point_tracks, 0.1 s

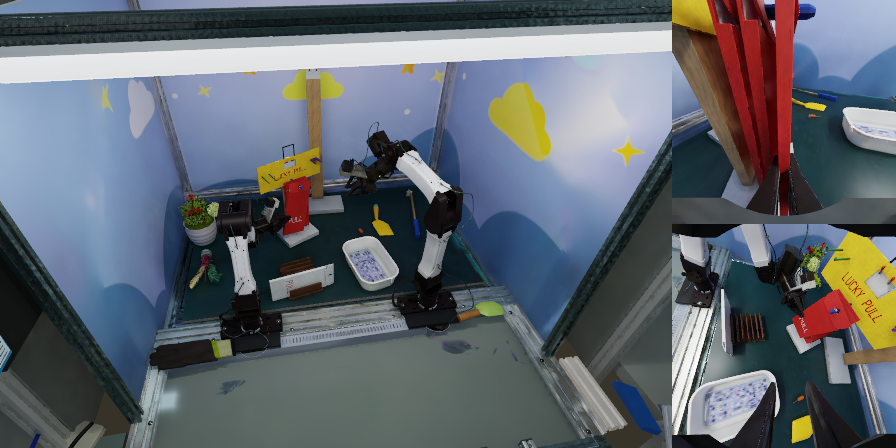R 48 -119 1306, -72 48 50, -14 -81 57, 33. L -195 -27 1492, 80 -31 51, 59 51 -62, 9. Camera 1051, 0 -78 -62
0: (376.2, 171.0, 1.246)
1: (350.9, 195.7, 1.291)
2: (348.4, 184.1, 1.321)
10: (260.1, 226.7, 1.430)
11: (289.1, 219.1, 1.483)
12: (285.5, 215.6, 1.501)

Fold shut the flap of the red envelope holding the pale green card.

0: (376.2, 171.0, 1.246)
1: (350.9, 195.7, 1.290)
2: (348.4, 184.2, 1.321)
10: (259.9, 226.4, 1.433)
11: (288.5, 217.6, 1.484)
12: (286.0, 215.1, 1.496)
